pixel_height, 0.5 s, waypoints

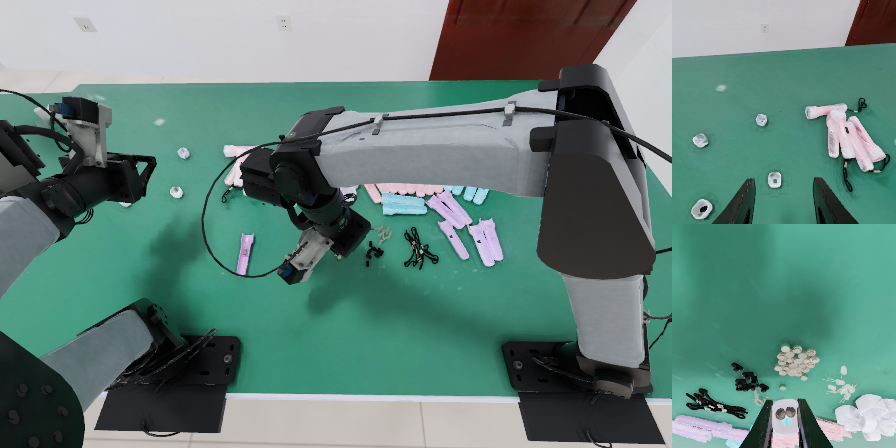R 4 469 262, 19 97 16, -73 2 69, 19. L -348 376 367, 13 45 88, 99 0 -14, 42. Camera 522, -2 85 53, 100 2 0

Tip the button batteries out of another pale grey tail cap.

R346237043532484476497 L139161146500500500501
